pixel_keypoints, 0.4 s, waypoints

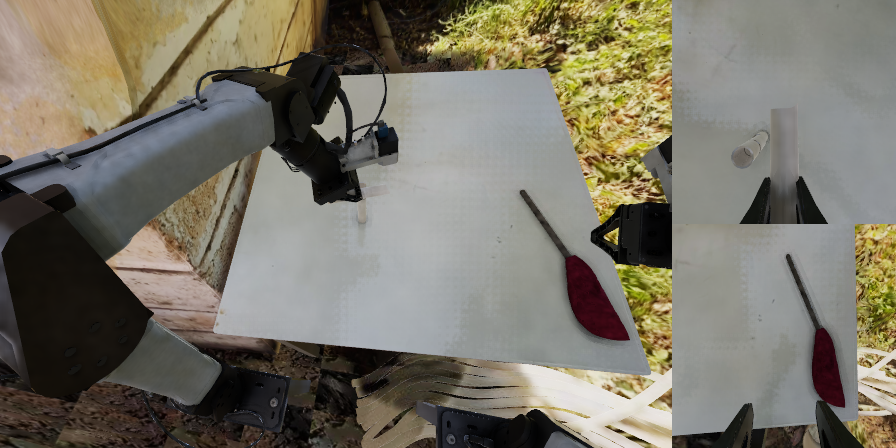R 375 19 363, 14 6 99, 98 10 -15, 47. L 34 -56 496, 55 36 75, 15 84 -51, 18. Camera 568, -8 -49 -87

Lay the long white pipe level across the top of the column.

R881520500752518501813526499 L477392489521456498517435491
